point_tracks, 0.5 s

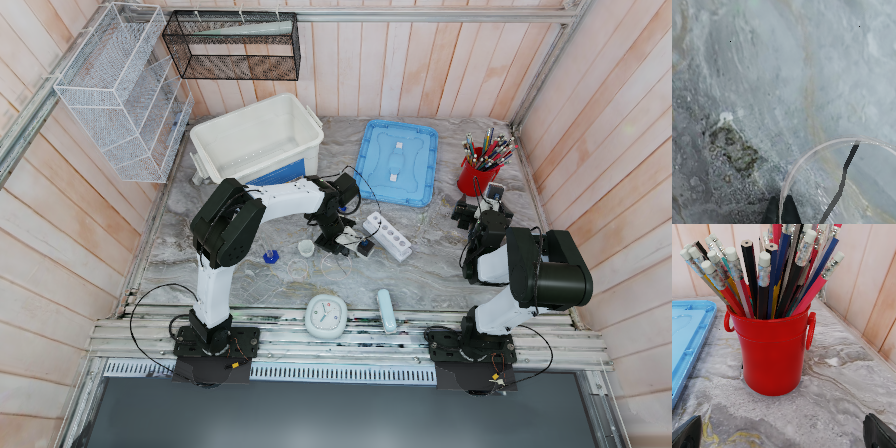R 391 -59 941, 31 -69 66, 95 25 -19, 92. L 25 77 957, 33 65 68, -59 71 -39, 3. Camera 880, -1 -52 -86
0: (480.5, 233.4, 0.862)
1: (460.9, 196.9, 0.951)
2: (504.0, 206.8, 0.930)
10: (330.3, 223.5, 0.875)
11: (342.9, 255.5, 0.953)
12: (347.8, 249.2, 0.962)

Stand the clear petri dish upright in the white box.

0: (480.5, 233.3, 0.862)
1: (461.0, 196.8, 0.951)
2: (504.1, 206.8, 0.930)
10: (329.9, 224.3, 0.875)
11: (342.4, 256.4, 0.952)
12: (346.7, 251.0, 0.960)
